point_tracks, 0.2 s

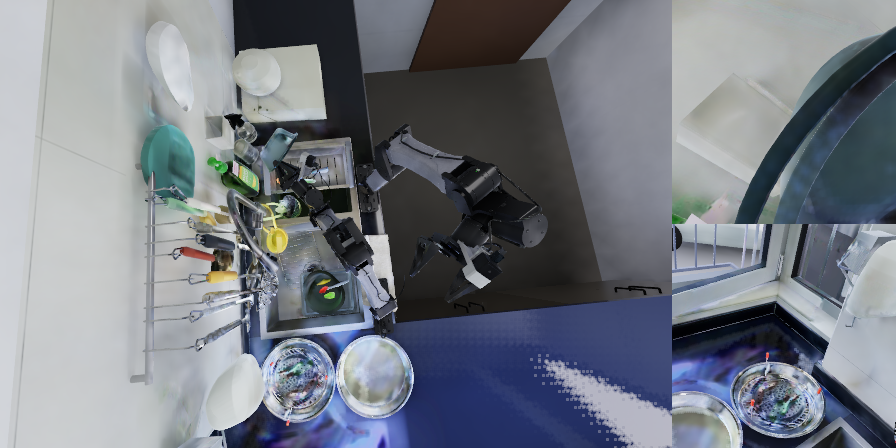R 194 119 534, -59 81 5, -81 -58 -12, 91. L -200 -208 915, -68 -72 -14, 29 -45 84, 8. Camera 1065, 0 -16 -99
0: (470.2, 235.3, 0.528)
1: (454.2, 298.9, 0.541)
2: (411.7, 268.0, 0.527)
10: (302.2, 188.9, 0.932)
11: (279.5, 162.1, 0.927)
12: (275.6, 164.2, 0.903)

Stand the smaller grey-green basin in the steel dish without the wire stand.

0: (469.9, 235.2, 0.529)
1: (454.0, 298.5, 0.543)
2: (411.6, 268.0, 0.529)
10: (302.5, 189.2, 0.933)
11: (279.2, 162.7, 0.923)
12: (276.5, 164.2, 0.907)
